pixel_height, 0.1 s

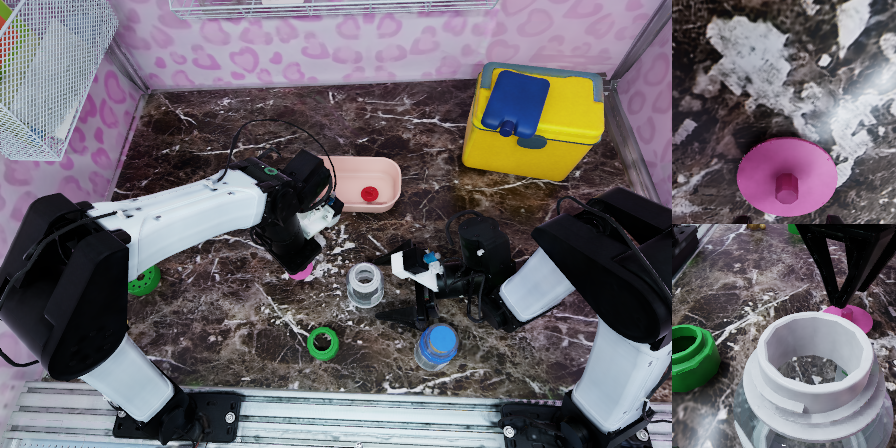R 27 652 212, -96 27 0, 2 5 100, 92. L -127 655 271, -1 100 1, 69 1 -73, 33. Camera 699, -7 88 46, 100 8 0

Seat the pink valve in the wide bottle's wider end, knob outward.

R375283049504503500501 L297264026498501501499
